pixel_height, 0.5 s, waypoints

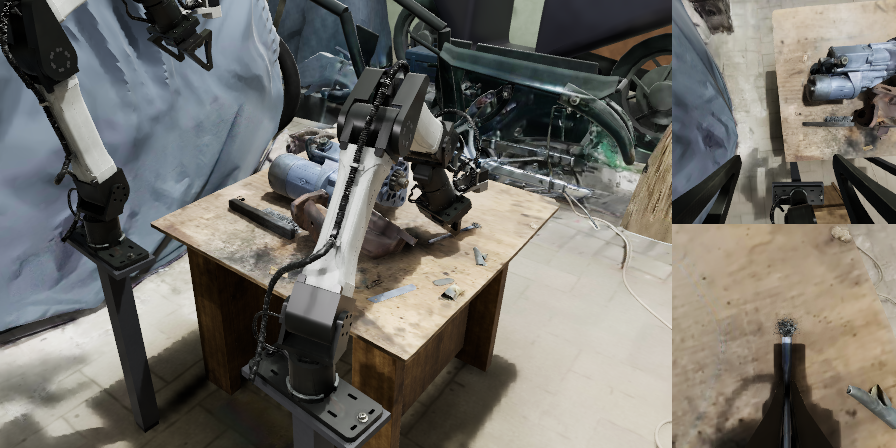R 243 588 1022, 41 88 25, 53 -1 -85, 6. L -291 284 1186, 31 89 35, 73 2 -69, 94. Camera 602, 0 49 87, 100 0 0

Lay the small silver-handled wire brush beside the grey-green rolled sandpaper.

R454228018500500499494 L193060318
